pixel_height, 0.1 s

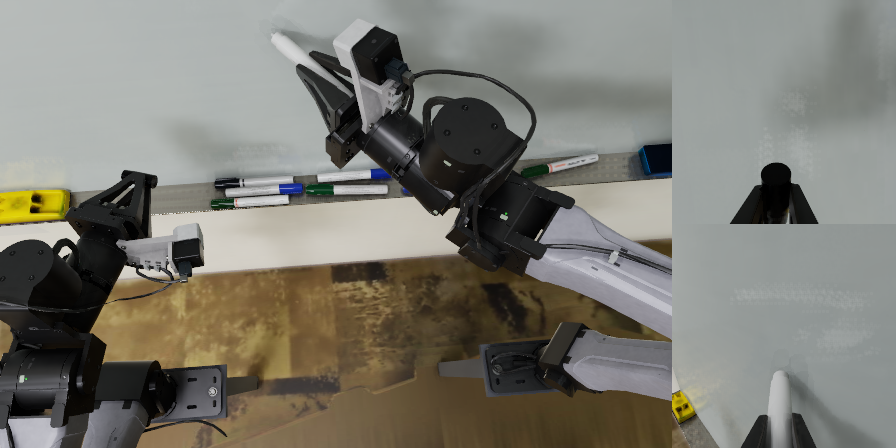R -28 419 294, -72 -4 69, 69 0 72, 16. L -257 567 224, 22 27 94, -6 96 -26, 17. Camera 811, -1 96 29, 100 1 0

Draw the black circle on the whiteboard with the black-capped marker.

R323053383498511497484 L139187244500500500483
